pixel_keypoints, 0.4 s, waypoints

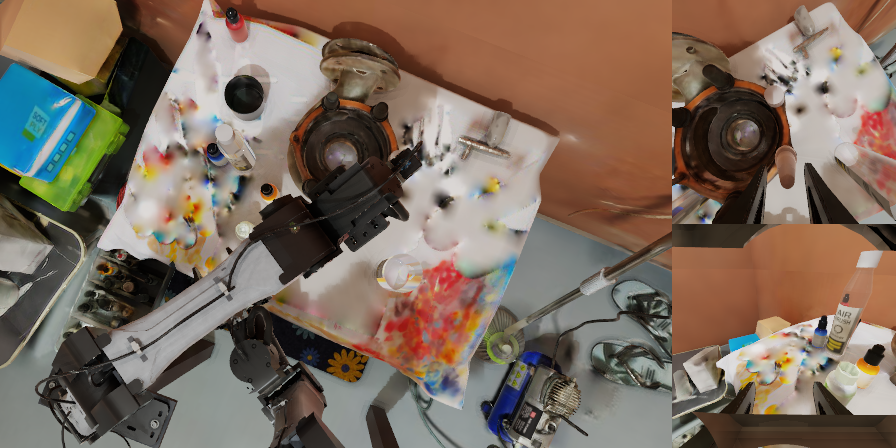R -190 63 898, -50 -84 22, 86 -50 5, 58. L 43 -41 830, 34 -26 90, 62 79 0, 36. Camera 972, 1 -10 -100

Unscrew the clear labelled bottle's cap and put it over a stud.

R415659500357579500402540500 L488479422529476435509429434
